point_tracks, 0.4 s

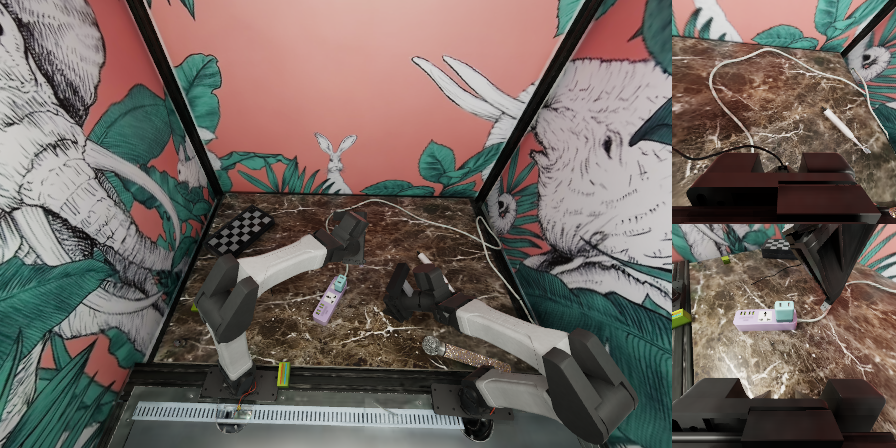R 160 255 830, -67 15 72, 48 -65 59, 36. L 75 113 852, 39 5 92, 92 3 -39, 12. Camera 852, 1 -65 -76
0: (424.2, 310.5, 0.743)
1: (385.0, 315.3, 0.813)
2: (391.8, 300.0, 0.846)
10: (346.3, 263.2, 0.742)
11: (364.7, 260.6, 0.846)
12: (355.0, 259.7, 0.858)

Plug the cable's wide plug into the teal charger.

0: (424.2, 310.6, 0.743)
1: (385.0, 315.2, 0.813)
2: (391.8, 300.1, 0.846)
10: (329.6, 277.3, 0.709)
11: (350.2, 255.9, 0.804)
12: (344.0, 253.6, 0.810)
